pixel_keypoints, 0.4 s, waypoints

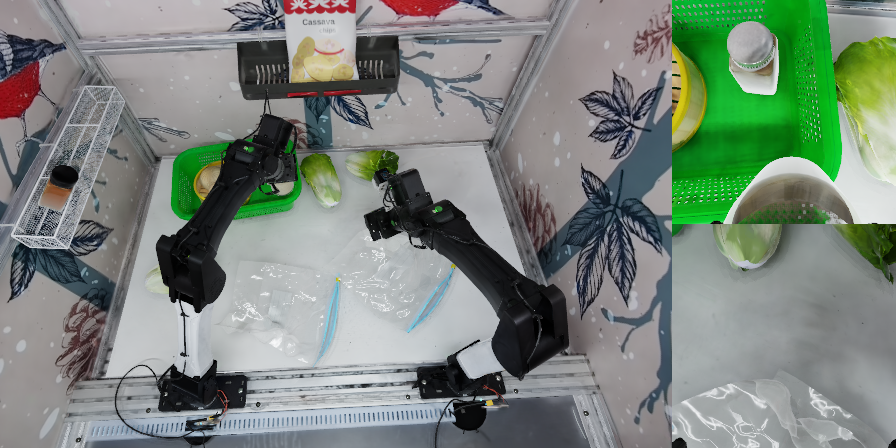R 121 -18 931, -25 -5 97, 90 -38 22, 90. L -151 -136 978, -1 -5 100, 99 -11 0, 62. Camera 969, -2 -53 -85

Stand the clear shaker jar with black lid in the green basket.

R569492500528503499568476501 L423401539436408535421413532
